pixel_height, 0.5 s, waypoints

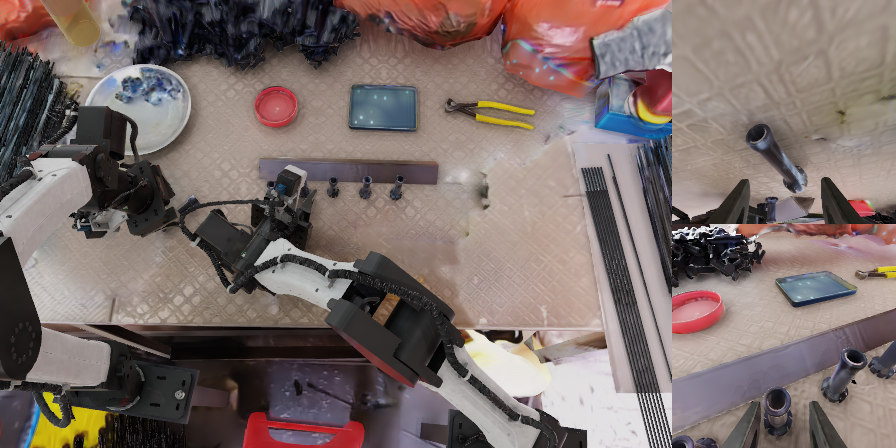R -46 829 358, 42 32 85, 90 -1 -44, 33. L -263 818 321, 31 94 15, -39 -2 92, 50. Camera 853, 1 94 34, 100 -1 0

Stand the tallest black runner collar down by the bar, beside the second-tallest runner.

R299207082500499501501 L176214018498499499499
